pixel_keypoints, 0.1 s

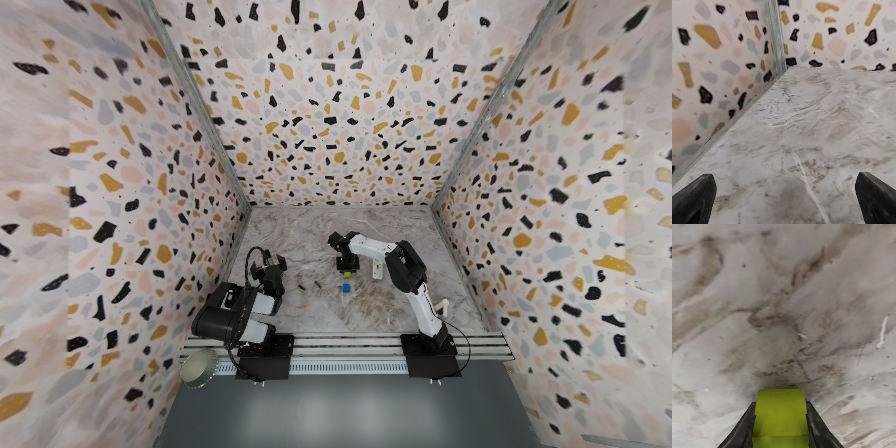R 54 231 939, 1 67 74, 100 -2 1, 29. L -308 159 868, -47 -51 72, 88 -25 40, 94. Camera 877, 0 -66 -75

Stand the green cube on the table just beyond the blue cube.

R512552501509572501513572501 L437583500
